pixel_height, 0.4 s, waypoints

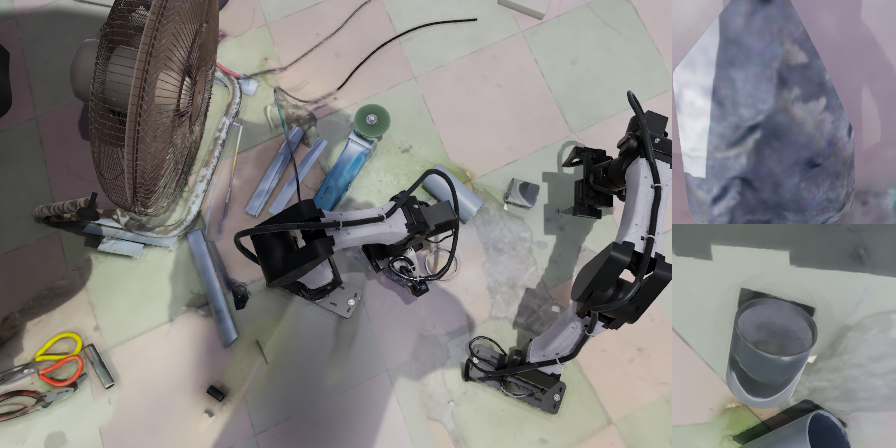R 470 1114 408, -28 95 13, -7 12 -99, 92. L 108 1215 294, -6 100 -2, -86 -7 -50, 66. Camera 1258, 0 96 29, 100 0 0

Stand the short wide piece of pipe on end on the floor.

R555184122487527512500 L353227085499445497495
